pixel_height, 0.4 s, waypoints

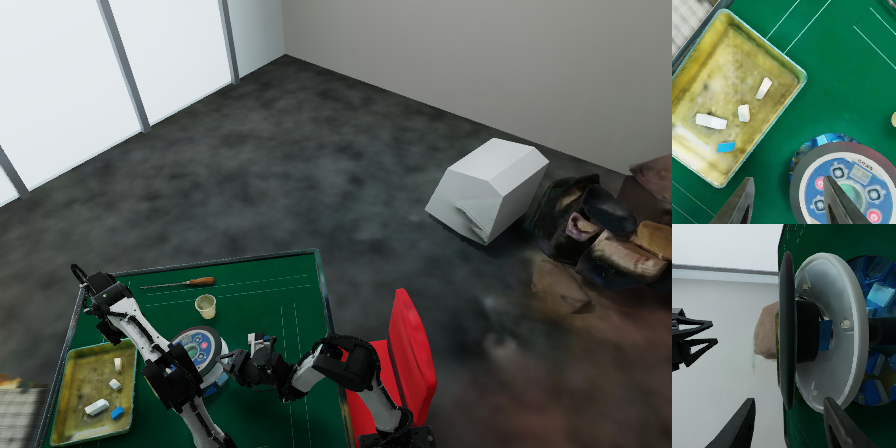R -322 1219 654, -91 22 34, 24 97 -1, 48. L -580 1104 686, -27 94 22, 62 0 78, 49. Camera 1328, 0 71 71, 100 0 0

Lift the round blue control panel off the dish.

R221362111500501502499 L124332223500498500501
